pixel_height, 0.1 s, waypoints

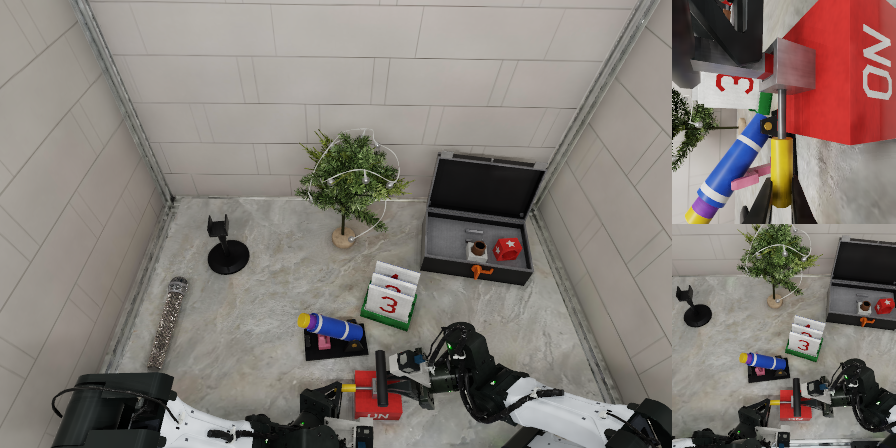R 107 812 268, -92 39 2, -2 1 -100, 18. L 12 840 262, 50 43 75, 0 87 -49, 15. Camera 922, 1 76 65, 100 -1 0

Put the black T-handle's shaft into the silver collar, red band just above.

R384382111500499501484 L337391081500500500485
